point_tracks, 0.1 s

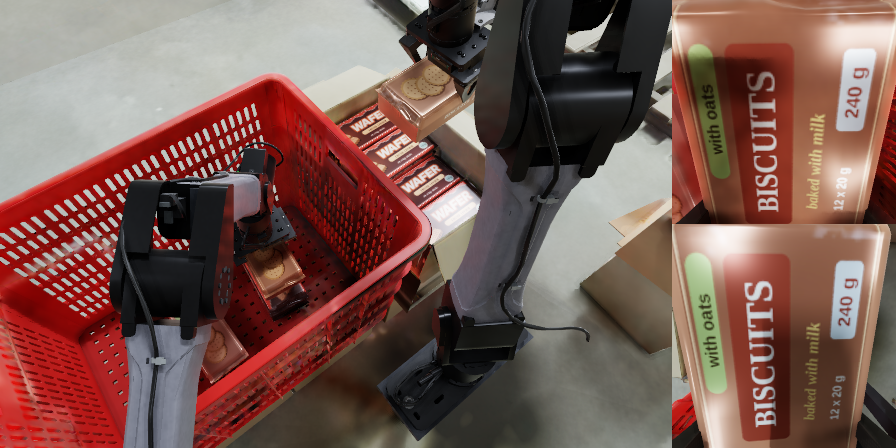R 162 -214 634, 17 39 91, 63 66 -40, 77. L -148 44 854, -7 37 93, 86 -44 24, 76. Camera 911, 0 -50 -87
0: (452.2, 10.6, 0.526)
1: (422.7, 61.9, 0.654)
2: (471.0, 96.6, 0.615)
10: (255.3, 223.7, 0.743)
11: (283.3, 235.3, 0.866)
12: (239.3, 257.3, 0.843)

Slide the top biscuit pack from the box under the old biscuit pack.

0: (452.3, 10.6, 0.526)
1: (423.9, 62.8, 0.653)
2: (469.7, 95.6, 0.616)
10: (257.9, 233.5, 0.765)
11: (284.1, 245.8, 0.886)
12: (242.6, 266.1, 0.863)
